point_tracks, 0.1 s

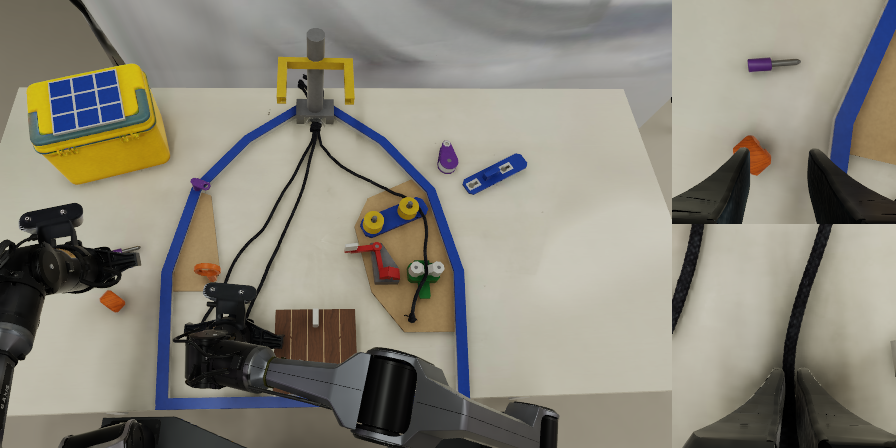R -167 187 836, 2 3 100, 99 14 -2, 6. L -376 70 729, -12 7 99, 97 -19 14, 30. Camera 857, 5 -42 -90
0: (226.7, 341.7, 0.716)
1: (236.7, 326.0, 0.837)
2: (250.7, 328.1, 0.836)
10: (62.8, 269.9, 0.610)
11: (114.3, 264.9, 0.732)
12: (81.2, 271.3, 0.725)

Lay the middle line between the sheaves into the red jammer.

0: (226.8, 340.6, 0.714)
1: (238.8, 325.6, 0.834)
2: (249.7, 327.3, 0.833)
10: (62.8, 269.9, 0.610)
11: (114.4, 264.9, 0.732)
12: (81.1, 271.3, 0.725)
